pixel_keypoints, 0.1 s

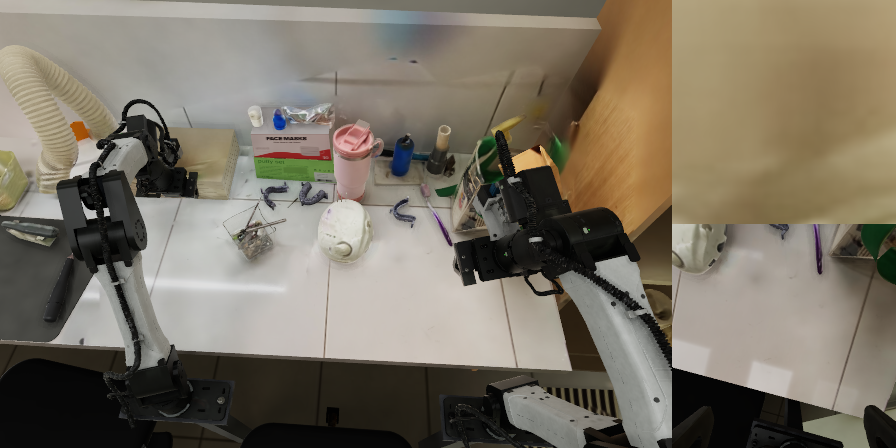R 253 64 704, -10 20 97, 98 -16 14, 94. L -404 -76 1044, 4 31 95, 100 2 -5, 94. Camera 884, 0 -53 -85

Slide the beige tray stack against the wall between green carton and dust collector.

R686544495619568497680551495 L322421504364450506320448504
